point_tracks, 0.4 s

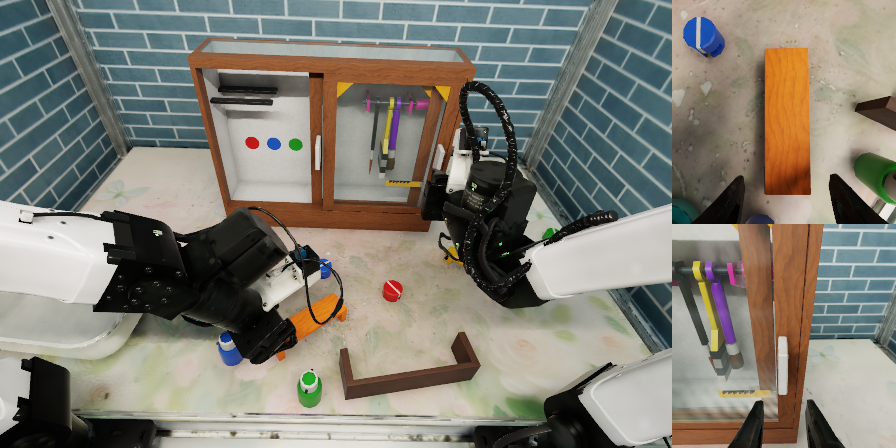R 185 -83 585, 1 -61 80, 100 2 0, 30. L -85 151 509, 35 46 81, 59 56 -58, 63. Camera 522, 3 -74 -68
0: (465.0, 216.6, 0.489)
1: (430.1, 174.8, 0.585)
2: (459.4, 175.5, 0.585)
10: (229.5, 303.7, 0.412)
11: (293.3, 347.3, 0.485)
12: (265.3, 306.0, 0.533)

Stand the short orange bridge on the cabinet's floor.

0: (465.0, 216.7, 0.489)
1: (430.3, 174.7, 0.585)
2: (459.3, 175.5, 0.585)
10: (243.6, 305.4, 0.431)
11: (304.5, 346.5, 0.504)
12: (277.0, 306.4, 0.552)
